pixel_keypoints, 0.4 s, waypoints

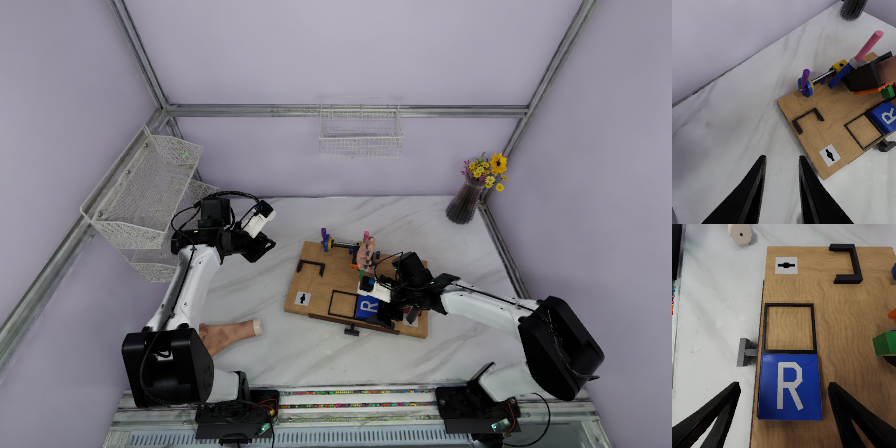R 104 235 850, -65 39 66, 19 -75 63, 87. L -192 48 820, 45 3 89, 76 52 -40, 34. Camera 883, 1 -63 -77

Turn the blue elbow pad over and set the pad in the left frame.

R567608513533650509537596515 L399527500437532502426519498
